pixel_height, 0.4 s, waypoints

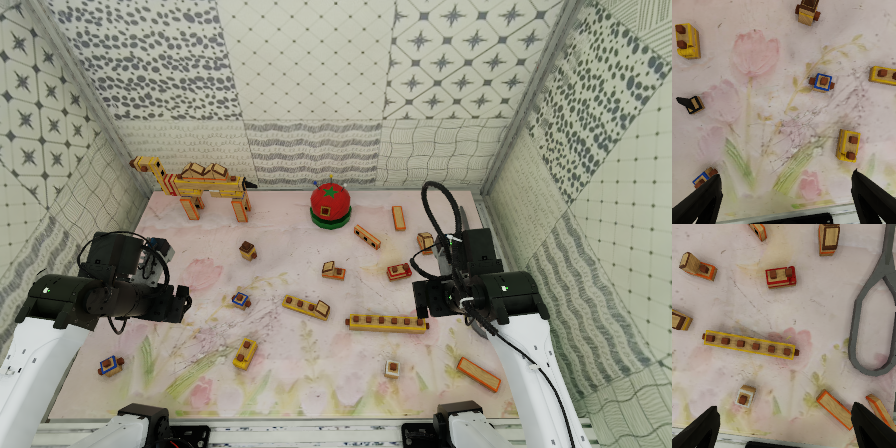R 208 639 331, -7 89 45, 99 1 13, 91. L -348 643 326, 5 90 44, 99 2 -14, 91. Camera 869, 0 77 63, 100 0 0

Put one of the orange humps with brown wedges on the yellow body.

R442302232494499499500 L163305230495500500500
